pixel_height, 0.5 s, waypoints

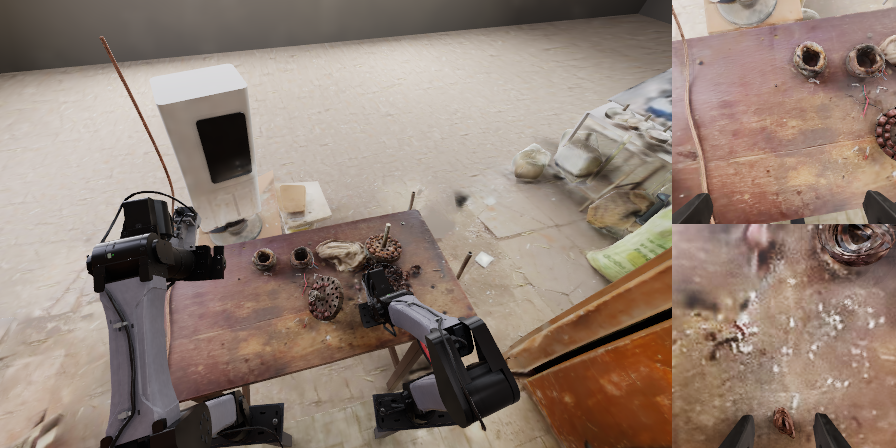R 109 854 347, -8 95 31, 97 0 25, 37. L -302 545 333, -4 87 49, 100 0 8, 92. Camera 873, 0 77 64, 100 1 0

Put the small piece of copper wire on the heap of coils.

R373314018501500500495
